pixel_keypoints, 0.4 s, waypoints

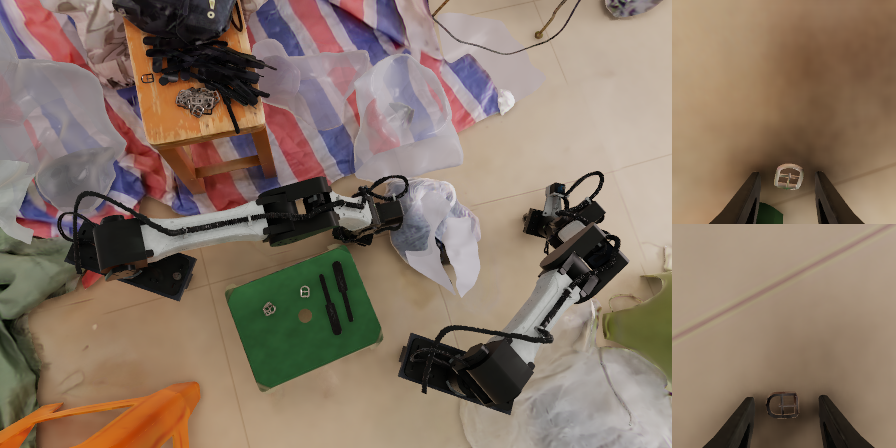R 555 -12 1307, 0 -20 98, 97 22 4, 46. L 37 28 1253, -10 20 97, 96 27 4, 39. Camera 1239, 9 -20 -98

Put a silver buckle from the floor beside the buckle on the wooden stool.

R716506499683489499708497500 L520500500526519500502509500
